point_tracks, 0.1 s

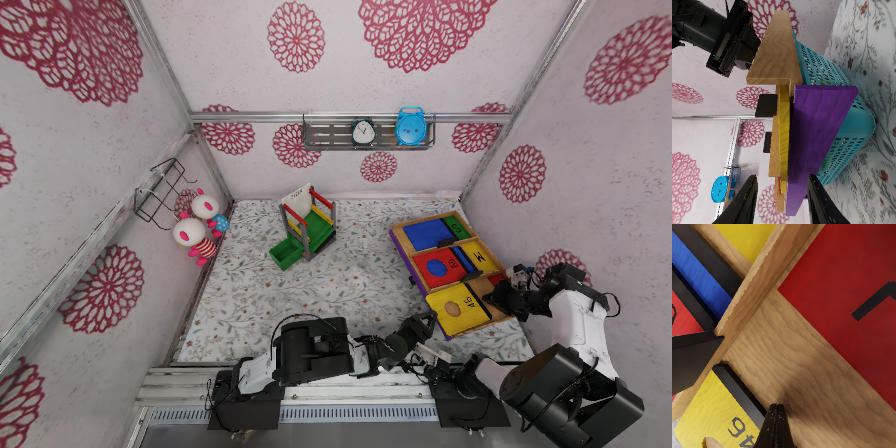R 454 226 683, -24 25 94, 78 63 3, 0. L 275 270 658, 81 -45 37, 0 64 77, 40. Camera 800, 0 -64 -77
0: (527.3, 301.8, 0.571)
1: (483.9, 296.7, 0.683)
2: (488.9, 300.8, 0.684)
10: (401.4, 343.4, 0.613)
11: (427.4, 320.0, 0.681)
12: (434.1, 313.4, 0.634)

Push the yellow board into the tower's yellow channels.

0: (519.7, 304.8, 0.574)
1: (477.2, 300.3, 0.685)
2: (482.1, 304.4, 0.686)
10: (401.5, 343.4, 0.613)
11: (427.5, 320.0, 0.680)
12: (434.2, 313.5, 0.634)
